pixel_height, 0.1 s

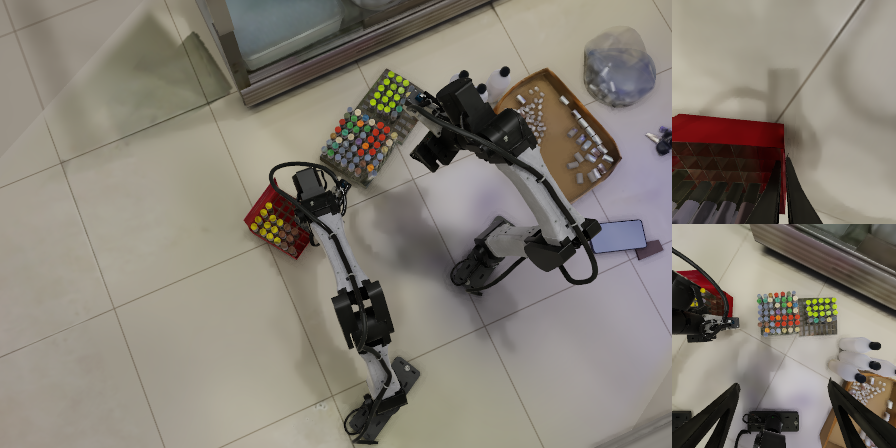R 190 1129 401, -38 88 28, 60 1 80, 89. L -39 1391 266, -4 100 4, 83 6 -55, 3. Camera 1436, 0 98 19, 100 0 0

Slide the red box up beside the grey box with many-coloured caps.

R428138307500500500501 L339214040502501490497
